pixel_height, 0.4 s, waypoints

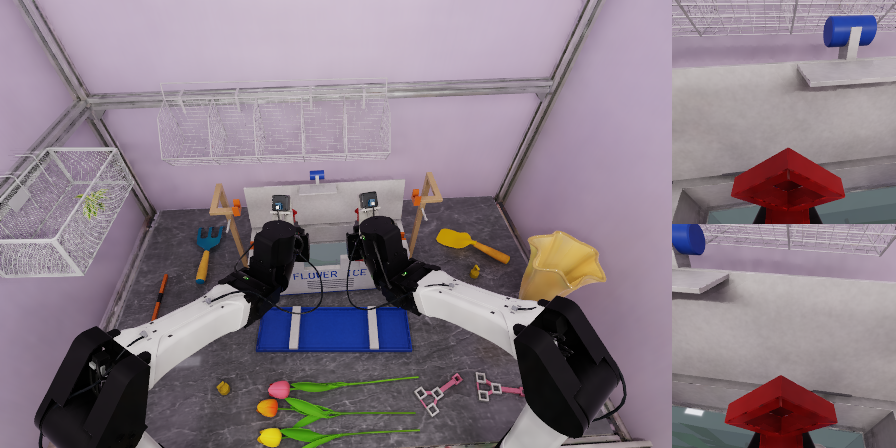R 54 590 526, -19 32 93, 98 -1 21, 15. L -104 581 513, 6 31 95, 100 -1 -6, 15. Camera 809, -1 74 67, 100 1 0

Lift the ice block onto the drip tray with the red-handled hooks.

R361216229501499501485 L293221230499499501485
